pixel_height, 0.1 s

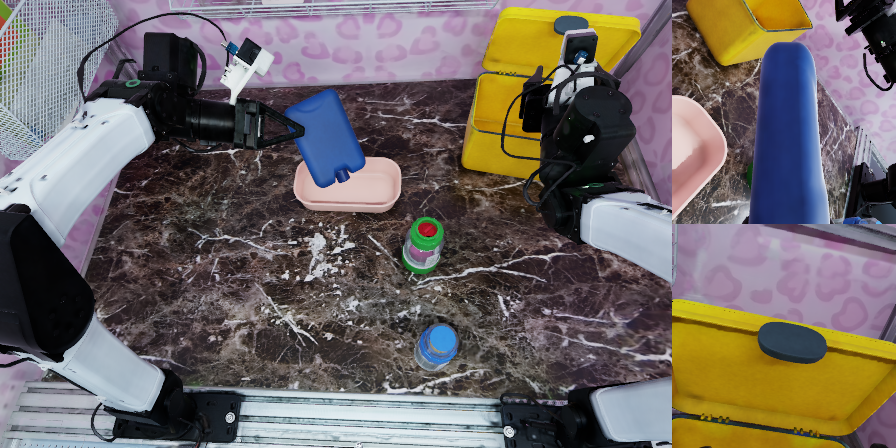R 306 437 465, 27 3 96, 94 -22 -26, 65. L -100 450 394, 93 36 9, 34 -71 -62, 25. Camera 699, -7 88 46, 100 8 0

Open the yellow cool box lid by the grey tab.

R571066270513500518499 L294131250500500500475
